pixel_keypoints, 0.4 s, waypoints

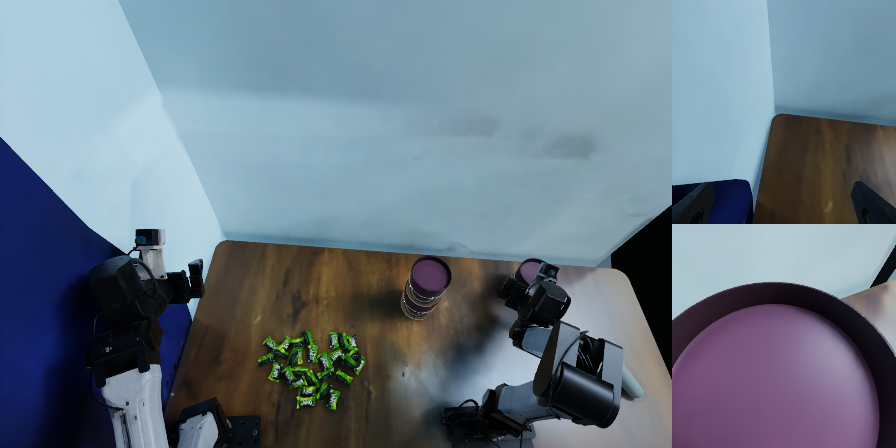R 522 174 988, 41 -31 86, 88 40 -27, 95. L -323 83 736, -4 -39 92, 100 -4 3, 93. Camera 959, 0 -57 -82

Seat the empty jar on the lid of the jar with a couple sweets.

R696622504671572502716601501 L316613500371560500312563500
